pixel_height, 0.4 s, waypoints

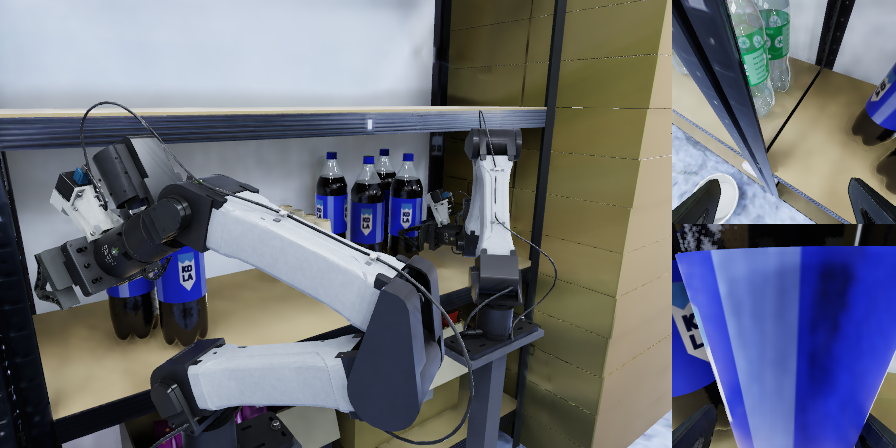R 198 332 1180, -82 3 57, 57 1 82, 91. L -331 220 554, -80 47 38, 43 0 91, 91. Camera 437, 0 26 97, 100 0 0

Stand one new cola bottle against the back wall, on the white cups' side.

R408230103499502501501 L078277218500500500501
